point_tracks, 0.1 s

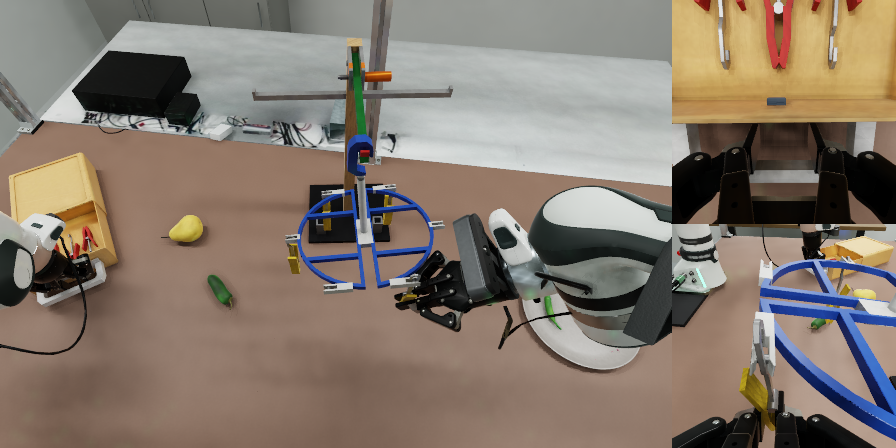R 114 130 610, -79 35 50, 0 -82 57, 12. L -633 144 891, -8 43 90, 87 -41 28, 44. Camera 839, 0 -57 -82
0: (474.0, 281.8, 0.550)
1: (404.9, 310.4, 0.601)
2: (402.9, 292.3, 0.619)
10: (46.6, 266.6, 0.783)
11: (91.3, 276.8, 0.900)
12: (63.5, 288.6, 0.882)

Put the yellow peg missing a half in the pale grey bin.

0: (489.5, 283.8, 0.547)
1: (418.5, 309.2, 0.602)
2: (416.9, 297.8, 0.613)
10: (46.6, 266.5, 0.783)
11: (91.4, 276.8, 0.900)
12: (63.4, 288.6, 0.882)
